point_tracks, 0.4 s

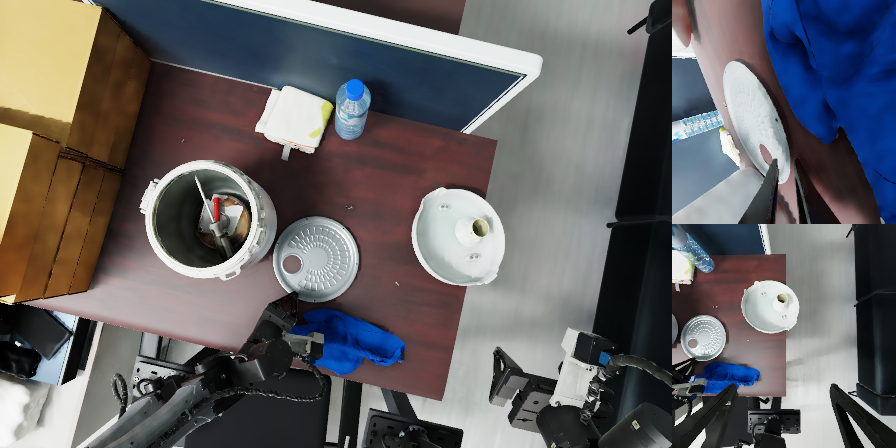R 276 197 524, 8 -41 91, 97 23 1, 93. L -95 163 810, 39 -56 73, -38 62 68, 18. Camera 836, 1 -5 -100
0: (574.6, 444.1, 0.414)
1: (493.1, 354.6, 0.523)
2: (570.7, 372.8, 0.524)
10: (262.8, 342.4, 0.722)
11: (289.8, 302.9, 0.823)
12: (295.0, 294.5, 0.797)

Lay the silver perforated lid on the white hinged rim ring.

0: (574.6, 444.2, 0.414)
1: (493.1, 354.7, 0.523)
2: (570.6, 372.8, 0.524)
10: (266.8, 336.9, 0.720)
11: (292.2, 298.0, 0.822)
12: (297.8, 289.4, 0.797)
